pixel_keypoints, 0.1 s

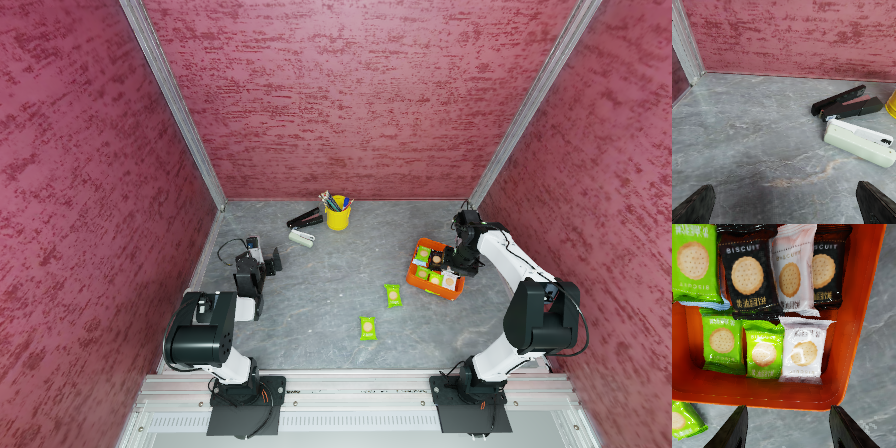R 381 153 891, 5 54 84, 94 26 -21, 52. L -252 96 932, -6 -55 83, 100 -8 2, 92. Camera 893, 1 -64 -77

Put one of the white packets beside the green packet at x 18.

R629548518604565518630577515 L421579500
